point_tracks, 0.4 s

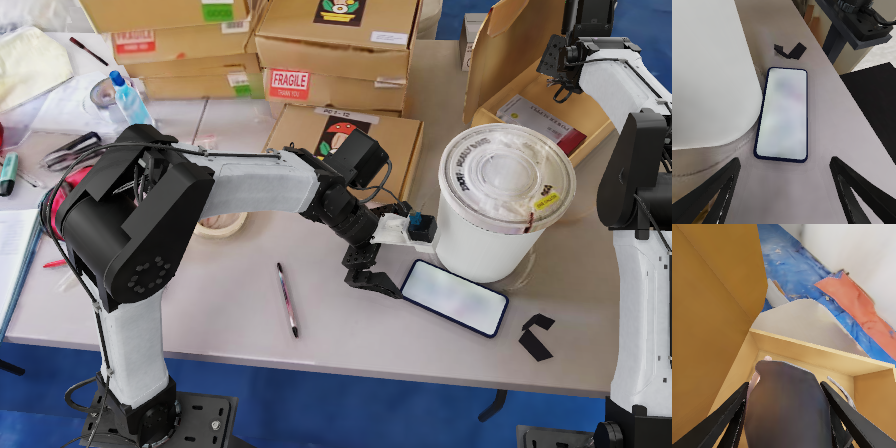R 451 -297 884, 44 -25 86, 85 43 -31, 72. L 107 66 732, 69 58 43, -39 80 -46, 94. Camera 718, -6 -51 -86
0: (577.1, 62.4, 0.780)
1: (552.7, 57.2, 0.898)
2: (602.4, 73.2, 0.869)
10: (352.9, 221.3, 0.680)
11: (392.7, 298.7, 0.706)
12: (416.6, 237.0, 0.758)

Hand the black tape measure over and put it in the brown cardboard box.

0: (572.6, 81.4, 0.813)
1: (546.6, 80.0, 0.933)
2: (589.6, 92.5, 0.910)
10: (361.5, 230.3, 0.694)
11: (400.3, 305.1, 0.723)
12: (422.5, 243.1, 0.774)
